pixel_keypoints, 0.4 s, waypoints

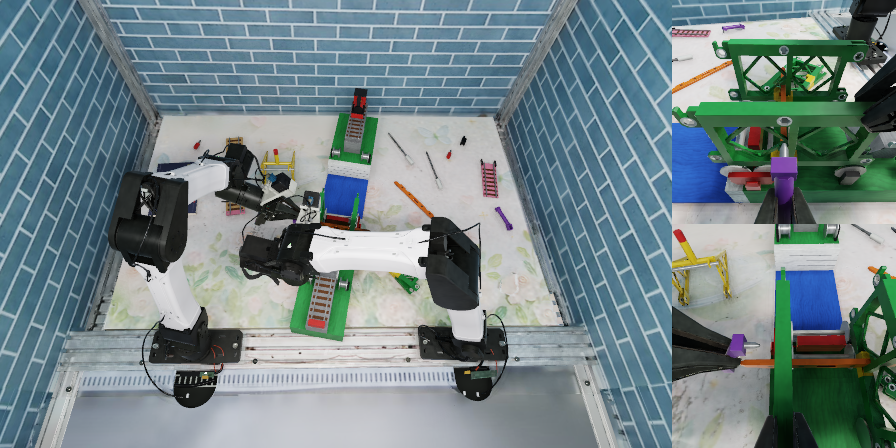R -52 19 824, 11 -35 93, 98 17 -5, 11. L -92 -24 884, 90 34 27, -17 85 -50, 9. Camera 890, 2 -49 -87

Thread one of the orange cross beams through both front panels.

R467546500473512500482513500 L419459494466490497467480492
